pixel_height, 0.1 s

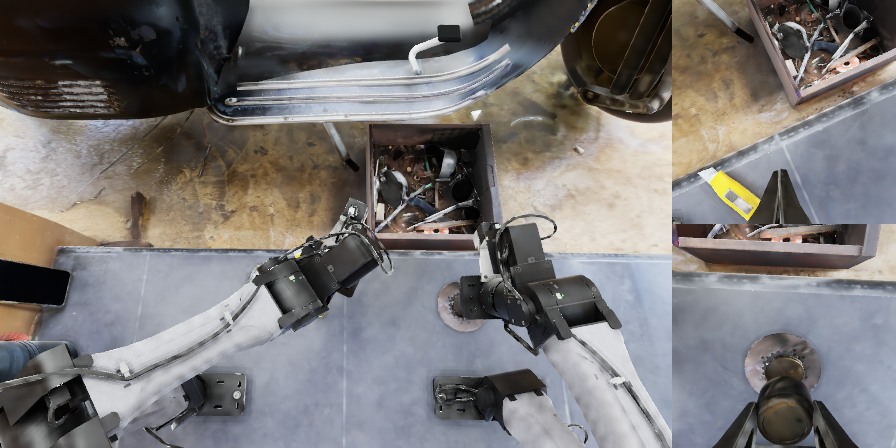R 242 683 85, 1 98 18, 100 -2 4, 41. L 5 679 158, 22 85 48, 90 1 -43, 0. Camera 937, -1 95 30, 100 1 0

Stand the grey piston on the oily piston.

R476299243502500501493 L343252260500500499500
